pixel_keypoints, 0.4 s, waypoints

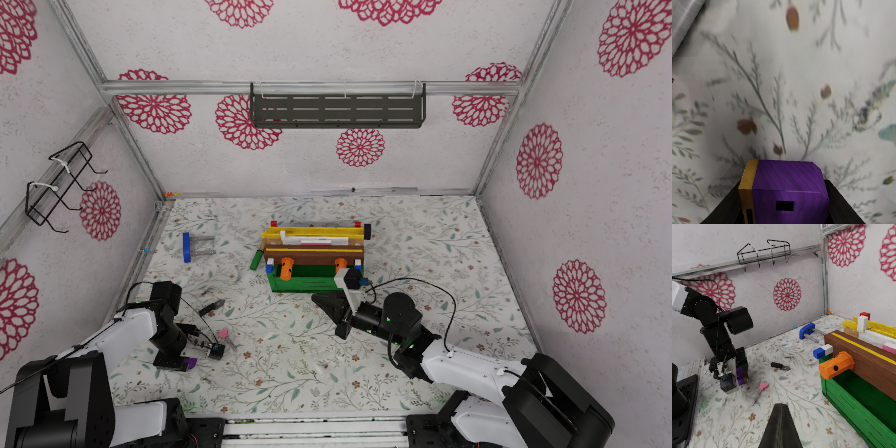R -39 160 726, -91 -29 29, 41 -56 73, 0. L -374 336 849, 0 64 77, -10 77 -64, 53. Camera 881, -1 -64 -77

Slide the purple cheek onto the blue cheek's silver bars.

R535640501477625481489596521 L331664475347701493352682463
